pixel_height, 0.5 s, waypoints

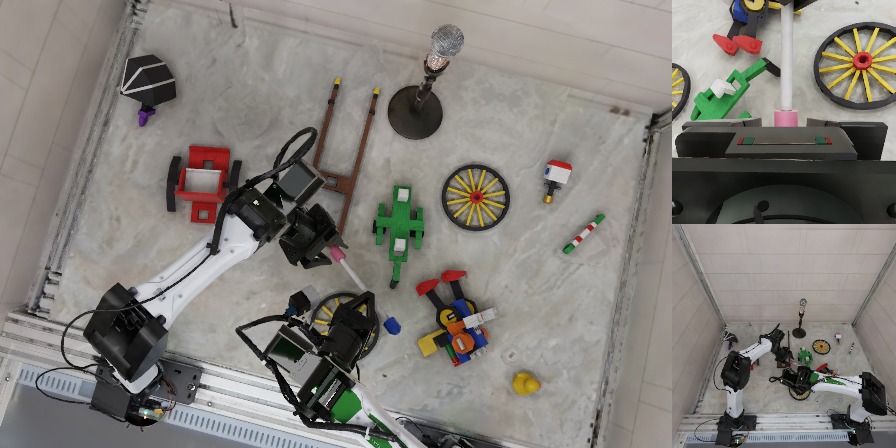R 57 981 -4, 45 56 69, -18 82 -55, 9. L -1 1016 84, 59 75 -30, -69 28 -67, 39. Camera 1139, 0 99 13, 100 0 0

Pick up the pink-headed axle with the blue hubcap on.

R368300158500500500491 L335252119499500501501
